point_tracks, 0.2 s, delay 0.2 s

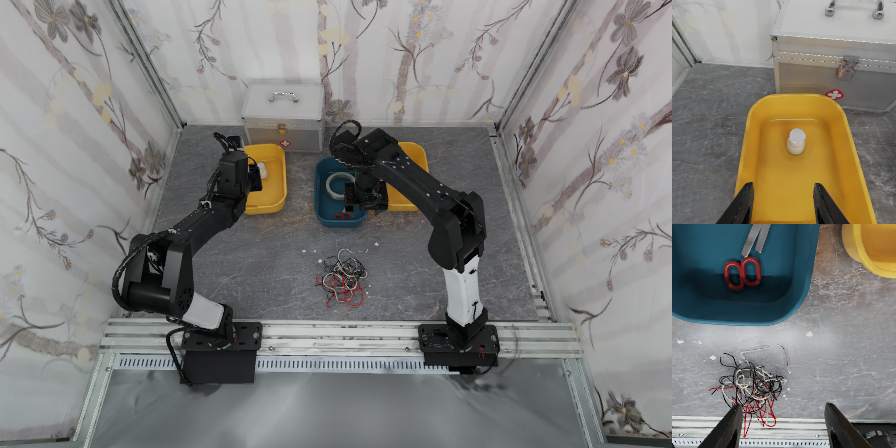R 74 -32 932, 2 51 86, 100 -5 1, 58. L -254 -153 999, -9 -50 86, 99 -9 5, 44. Camera 963, 0 -48 -88
0: (366.9, 183.8, 0.829)
1: (349.5, 212.4, 0.932)
2: (379.1, 210.8, 0.933)
10: (238.7, 186.6, 0.895)
11: (256.5, 168.3, 1.000)
12: (233.6, 170.1, 0.997)

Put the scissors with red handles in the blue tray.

done
